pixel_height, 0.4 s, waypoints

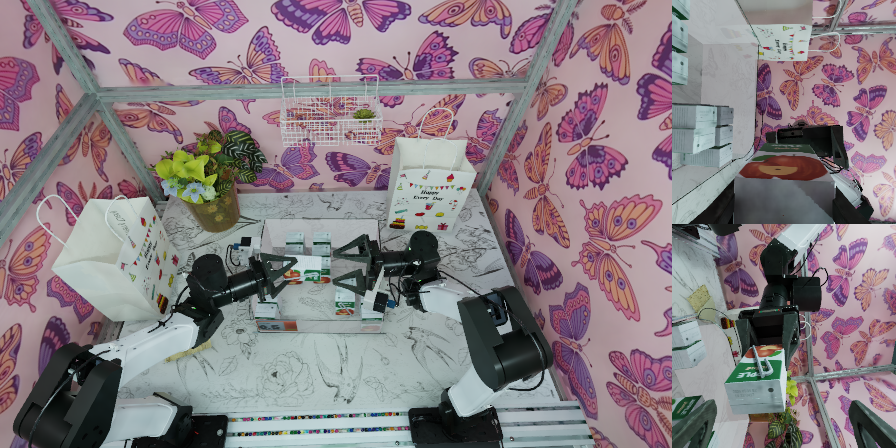R 0 665 406, -99 -4 -11, 2 -99 13, 92. L -106 689 423, 89 10 45, 11 -99 0, 50. Camera 919, -1 78 62, 100 1 0

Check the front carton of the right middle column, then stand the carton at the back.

R343261239421500491501 L294264236594490559490
